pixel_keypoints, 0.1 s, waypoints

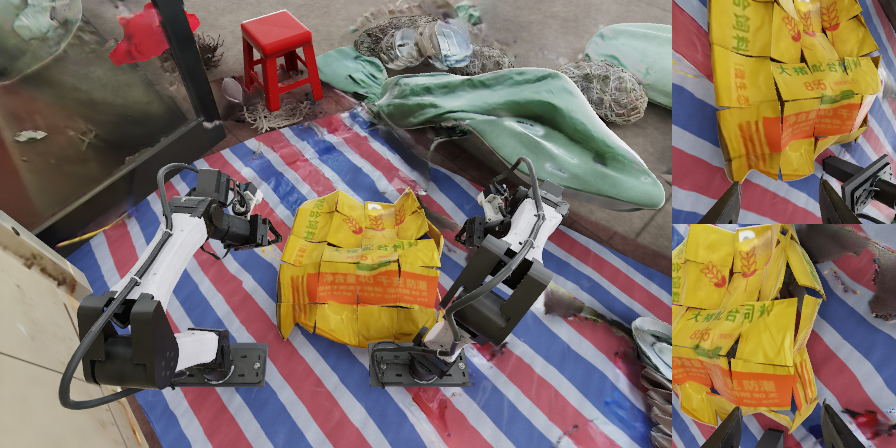R 315 39 856, -29 18 94, 95 21 25, 50. L -157 37 835, 54 23 81, 84 -16 -51, 49. Camera 1020, 1 -55 -83

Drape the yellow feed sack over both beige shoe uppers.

R656479485611492495640498488 L410493469453507500423514482
